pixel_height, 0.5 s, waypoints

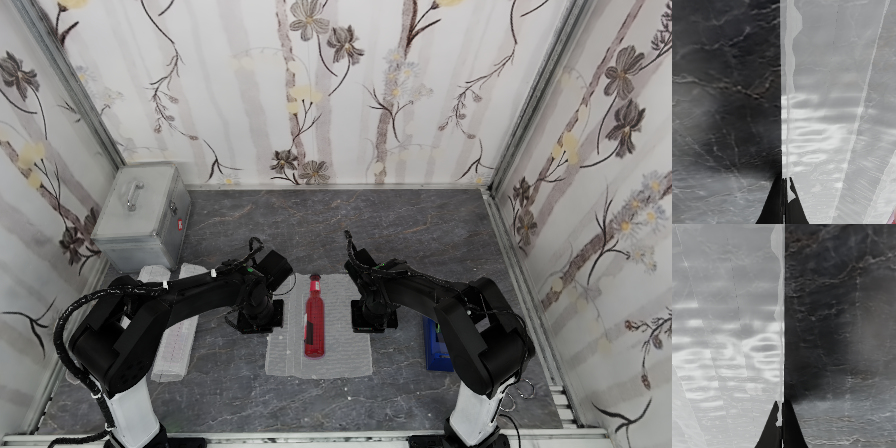R 86 872 383, -7 100 1, 100 7 3, 2. L -154 874 383, 9 100 2, 100 -9 3, 2. Camera 891, 1 78 63, 100 -1 0

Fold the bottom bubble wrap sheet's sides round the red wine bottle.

R369330024498501500498 L264331024498501502498
